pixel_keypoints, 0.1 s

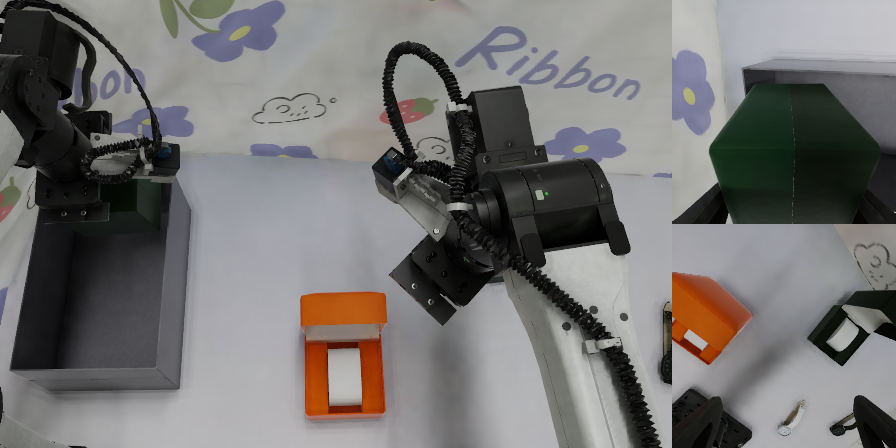R 117 32 636, -7 18 98, 69 -70 18, 94. L -283 -48 731, -1 25 97, 6 97 -25, 78. Camera 826, 0 -44 -90

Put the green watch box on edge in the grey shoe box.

R621530521565632514619490519 L240402552275503544277416540
